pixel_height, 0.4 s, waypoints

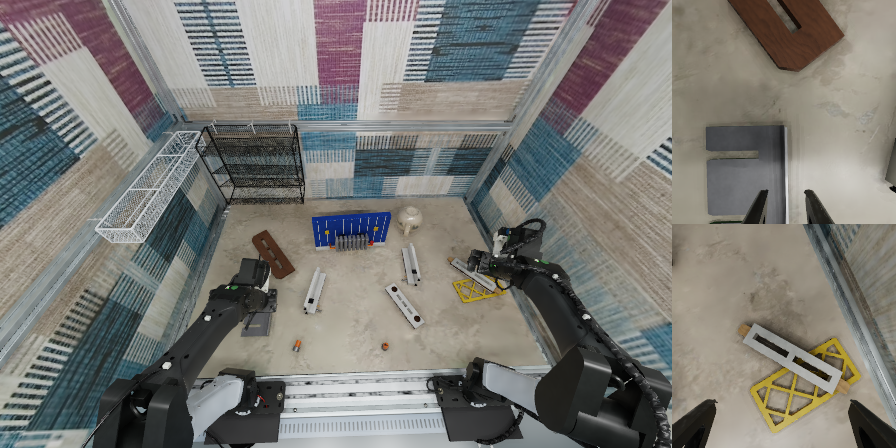R 463 659 367, 19 83 53, 94 0 -34, 92. L -229 732 284, 1 94 34, 100 -1 0, 28. Camera 799, -1 77 63, 100 1 0

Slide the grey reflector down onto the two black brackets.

R489268139489501504500 L267308061489499501499
